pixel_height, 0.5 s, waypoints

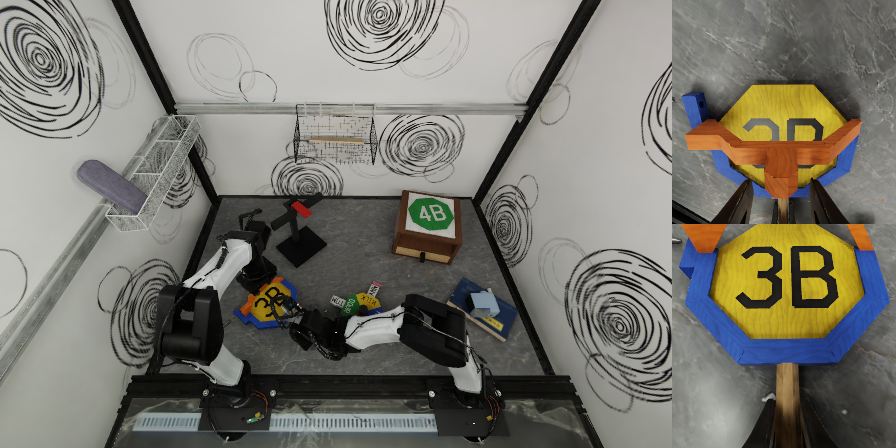R -112 878 323, -56 70 44, 62 0 78, 16. L -223 802 411, -2 100 2, 63 -1 78, 44. Camera 894, 1 77 64, 100 -1 0

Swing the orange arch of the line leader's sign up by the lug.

R297324015500500500484 L261285097500499502501
